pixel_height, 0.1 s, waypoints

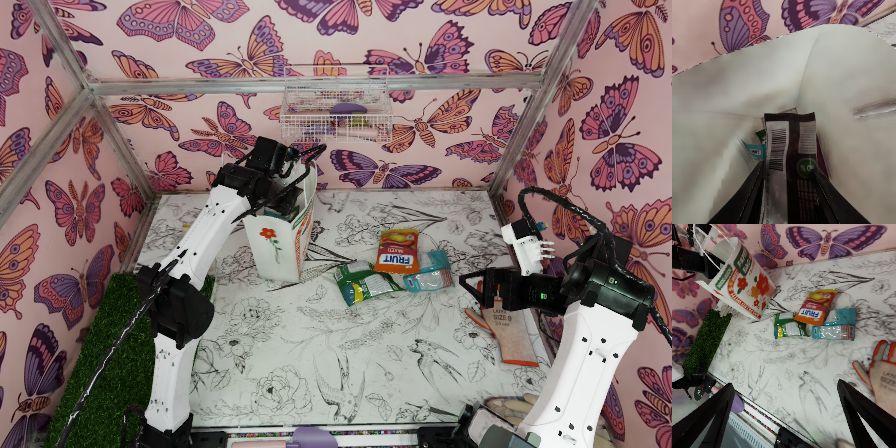R 267 584 340, -53 62 58, 85 42 32, 94. L -131 672 622, 17 81 57, 90 10 -41, 40. Camera 898, 0 78 63, 100 0 0

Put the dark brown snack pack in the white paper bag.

R482279315500500500500 L287203206495511500495
